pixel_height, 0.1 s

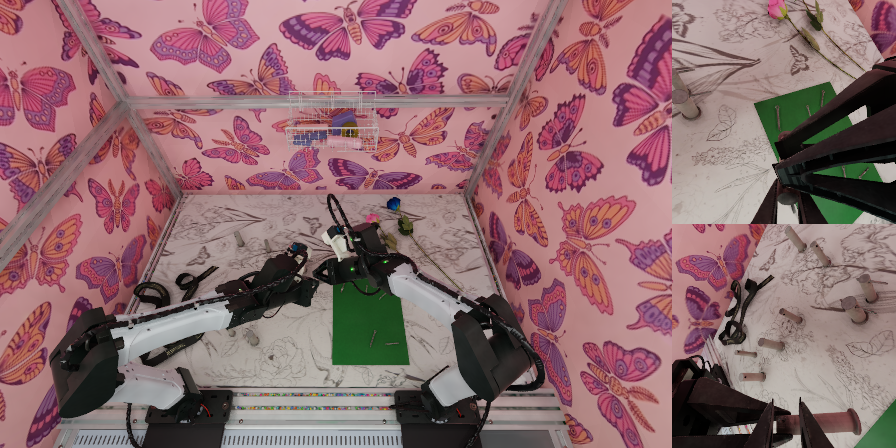R -51 713 411, -81 56 20, 57 65 49, 18. L -63 729 389, 54 65 53, 84 -36 -42, 13. Camera 882, 0 78 63, 100 1 0

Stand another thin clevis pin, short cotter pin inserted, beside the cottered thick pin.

R322274174497500499501 L315283155500500499487
